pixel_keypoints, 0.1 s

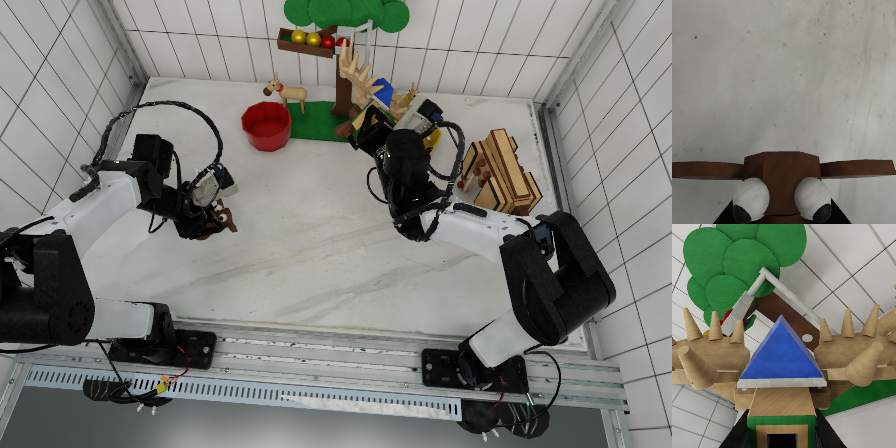R 79 -211 791, -16 -83 54, 67 31 68, 31. L -255 -7 858, 44 26 86, 50 73 -47, 41. Camera 847, 1 -48 -88

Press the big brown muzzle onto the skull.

R540421492502352480509353455 L316471413379504406378491386
